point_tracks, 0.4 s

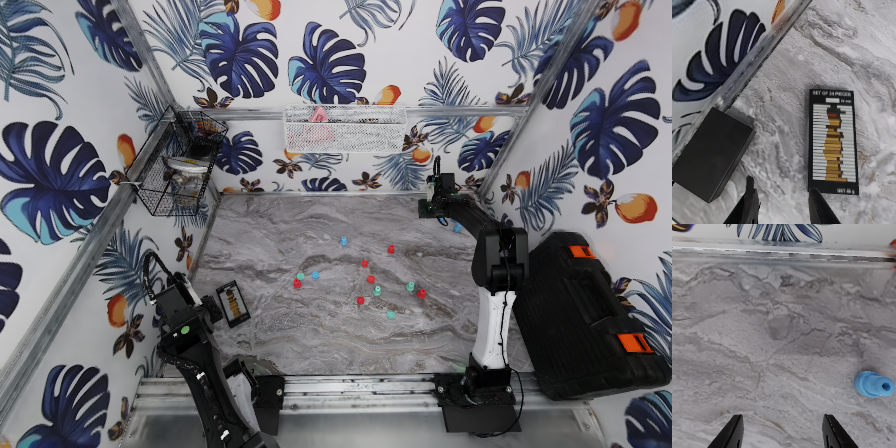R 337 -52 1046, -3 3 100, 100 -4 3, 47. L -364 231 749, -36 7 93, 82 -44 35, 33. Camera 884, -1 -63 -78
0: (438.6, 207.3, 0.926)
1: (417.1, 210.5, 1.045)
2: (434.8, 209.8, 1.047)
10: (195.5, 321.7, 0.638)
11: (210.1, 304.9, 0.759)
12: (190.5, 315.8, 0.740)

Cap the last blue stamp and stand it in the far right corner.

0: (404.8, 214.8, 0.897)
1: (382.3, 218.9, 1.009)
2: (399.4, 214.5, 1.021)
10: (195.4, 321.6, 0.638)
11: (210.2, 304.9, 0.759)
12: (190.4, 315.8, 0.740)
